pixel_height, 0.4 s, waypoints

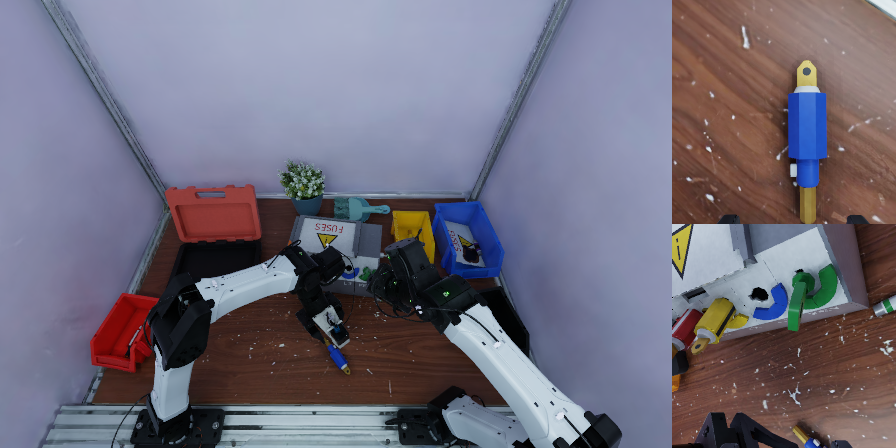R 92 654 364, -31 78 55, 81 52 -29, 41. L -23 788 304, 32 88 -34, -81 7 -59, 47. Camera 877, -1 77 64, 100 1 0

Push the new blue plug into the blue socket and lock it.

R379285227502497500501 L328334081500500509501
